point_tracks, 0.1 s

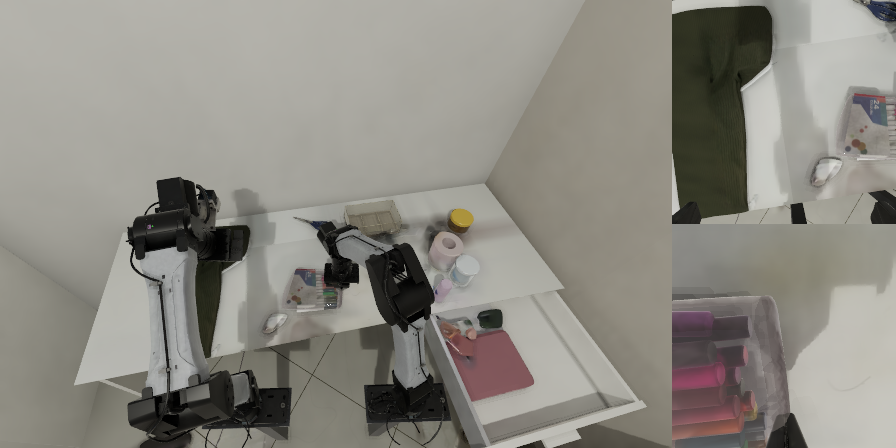R 18 201 930, 1 67 74, 100 1 -3, 2. L -270 57 675, -5 19 98, 100 -1 6, 95. Camera 883, 2 -64 -77
0: (341.8, 266.2, 0.841)
1: (338.2, 287.4, 0.930)
2: (345.1, 287.5, 0.930)
10: (196.8, 242.3, 0.558)
11: (243.7, 248.5, 0.679)
12: (192.8, 249.4, 0.672)

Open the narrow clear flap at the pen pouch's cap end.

0: (342.0, 263.4, 0.830)
1: (337.8, 284.0, 0.922)
2: (344.2, 284.2, 0.922)
